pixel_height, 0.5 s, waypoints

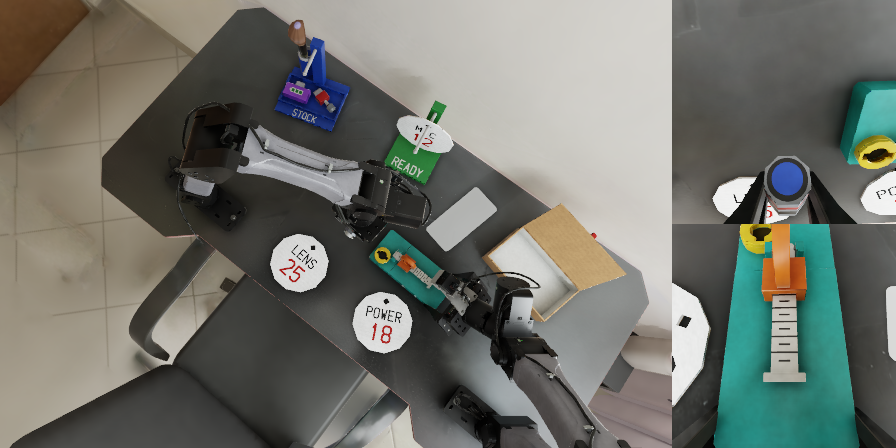R 231 933 28, -51 74 43, 65 0 76, 82. L 45 884 172, -5 100 -5, 75 0 -67, 28. Camera 952, 0 98 19, 100 0 0

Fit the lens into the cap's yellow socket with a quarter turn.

R441293020500500500483 L385221124558510436484
